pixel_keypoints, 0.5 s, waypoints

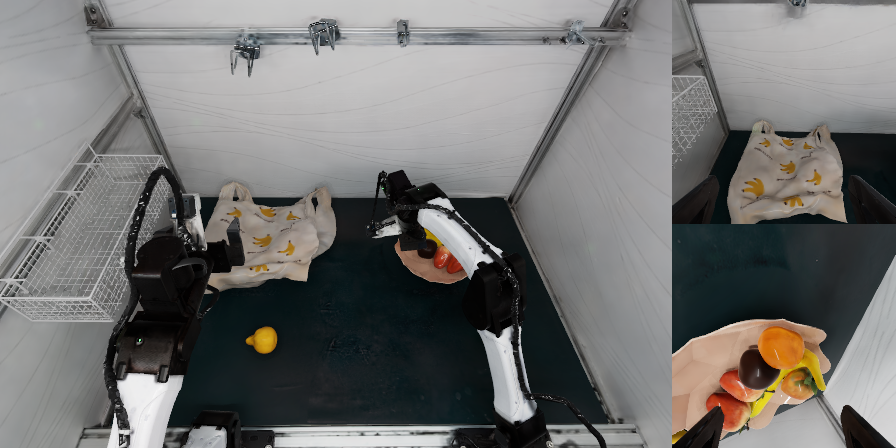R 209 20 984, 22 25 94, -9 -96 28, 83. L -230 3 647, -2 -64 77, 100 -1 2, 93. Camera 902, 1 -65 -76

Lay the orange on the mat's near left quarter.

R571501551575537550571490543 L356575500406502500344503500
